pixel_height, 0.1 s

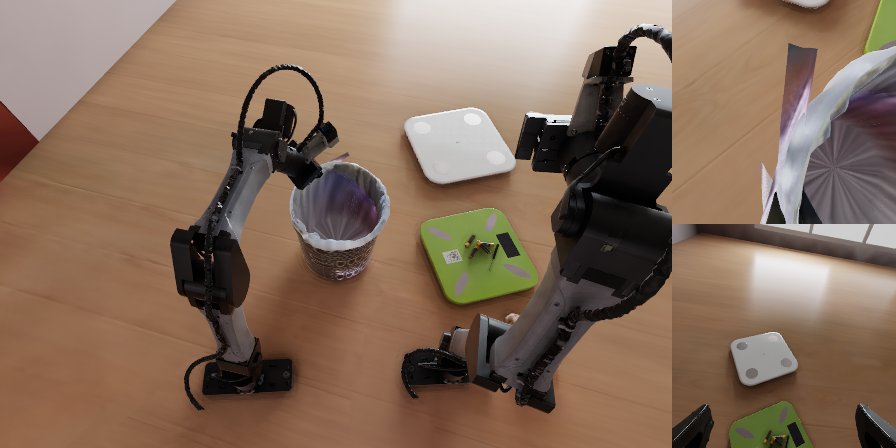R 313 360 392, 25 29 92, 97 -14 -22, 93. L -56 683 577, 47 79 38, 57 5 -82, 7. Camera 917, -1 84 54, 100 2 0

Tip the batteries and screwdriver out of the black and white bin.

R569120558500500500500 L318184217491499496493
